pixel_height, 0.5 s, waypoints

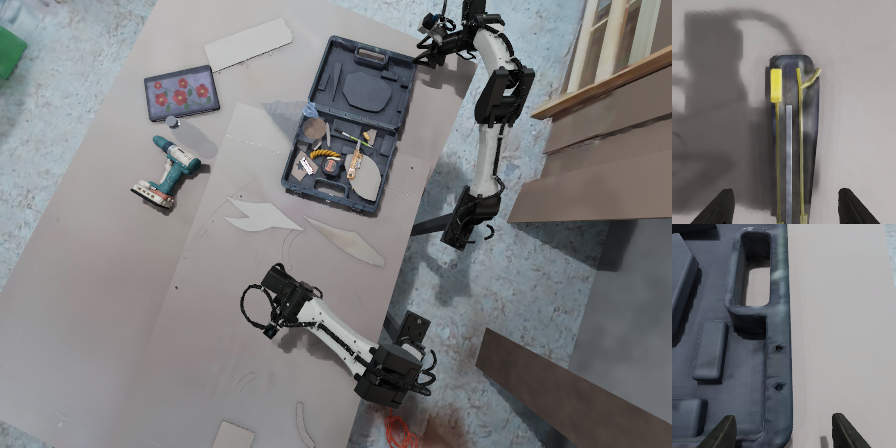R 282 897 669, -74 64 19, 29 6 95, 56. L -136 874 -172, -28 90 -34, -78 0 63, 59. Camera 938, 0 100 9, 100 0 0

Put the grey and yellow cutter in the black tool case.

R418053041500500500499 L288307028501503501501
